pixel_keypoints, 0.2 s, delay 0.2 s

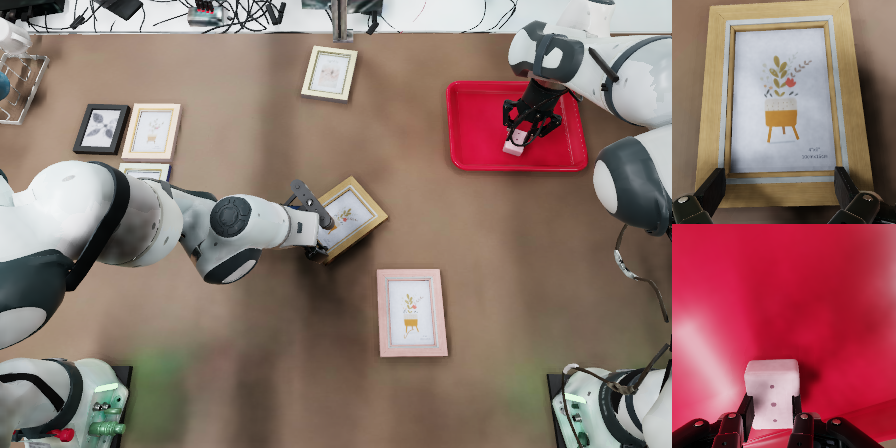R 458 -215 1083, -8 59 80, 92 35 -16, 35. L -54 27 1015, 34 11 93, 60 74 -31, 89. Camera 973, -3 -36 -93

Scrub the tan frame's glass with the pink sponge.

R704309487677366486686370491 L454512505490545505463495505
